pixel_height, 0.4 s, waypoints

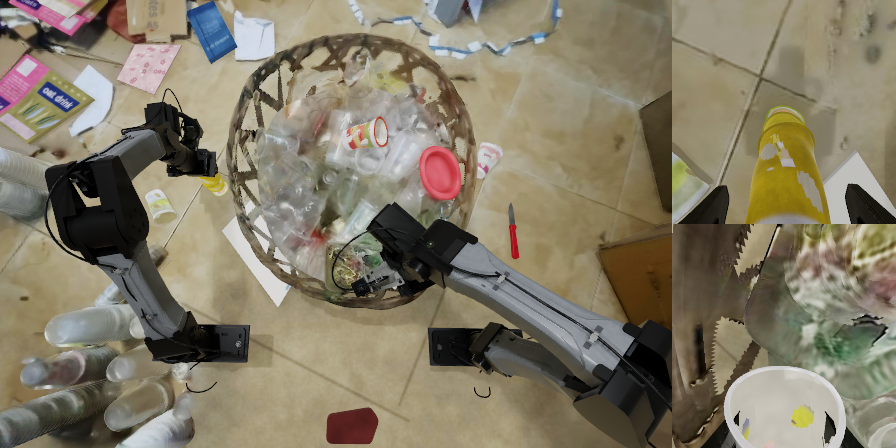R 130 687 73, -4 100 -3, -42 1 91, 49. L -381 823 372, 1 98 17, 100 0 -2, 77. Camera 964, -1 97 25, 100 1 0

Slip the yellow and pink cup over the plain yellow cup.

R408265374500500501498 L190163216500500500501
